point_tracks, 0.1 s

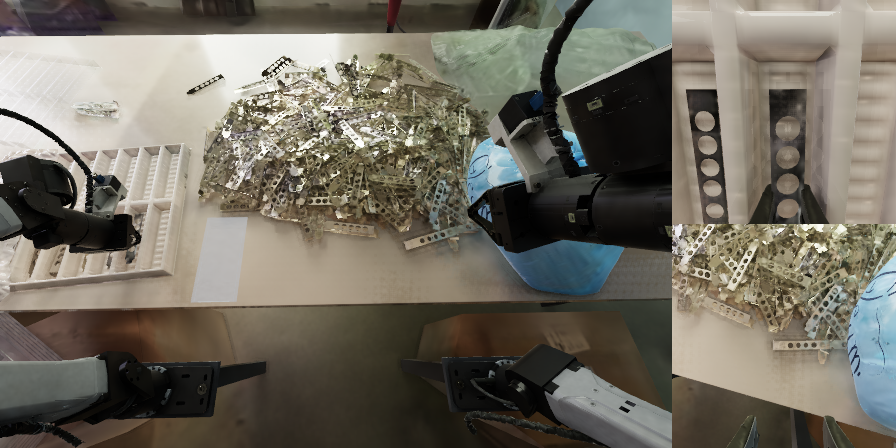R 197 -20 349, -14 -6 99, 96 -26 12, 40. L -433 33 583, -3 19 98, 99 -10 5, 17. Camera 568, 0 -42 -91
0: (590.2, 208.9, 0.231)
1: (469.3, 214.6, 0.345)
2: (511.2, 202.9, 0.353)
10: (83.1, 229.9, 0.465)
11: (141.6, 238.7, 0.584)
12: (123.7, 240.4, 0.582)

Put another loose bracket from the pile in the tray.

0: (590.4, 208.8, 0.230)
1: (469.3, 214.6, 0.345)
2: (511.5, 202.7, 0.353)
10: (85.9, 229.6, 0.470)
11: (139.6, 239.5, 0.588)
12: (129.0, 240.5, 0.587)
